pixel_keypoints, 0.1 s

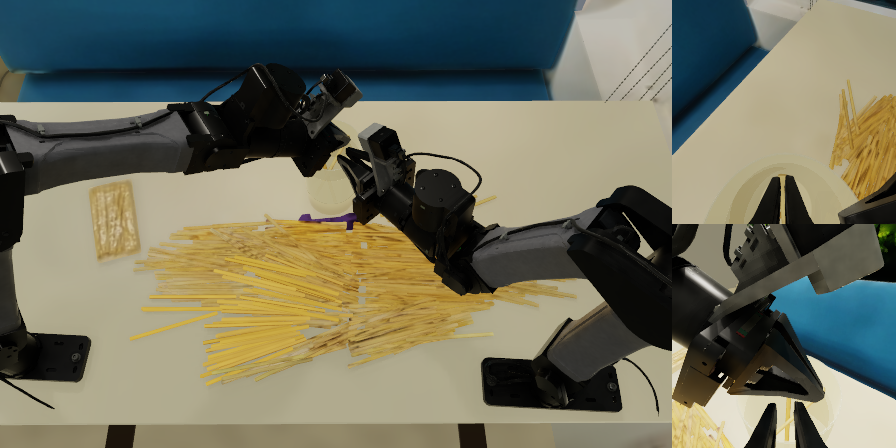R 18 -97 814, -65 -62 43, 76 -58 31, 15. L 8 -131 848, 70 -9 71, 50 77 -40, 5. Camera 850, 0 -46 -89

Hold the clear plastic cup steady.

R569477502506413506520397504 L446370498508379499502365497
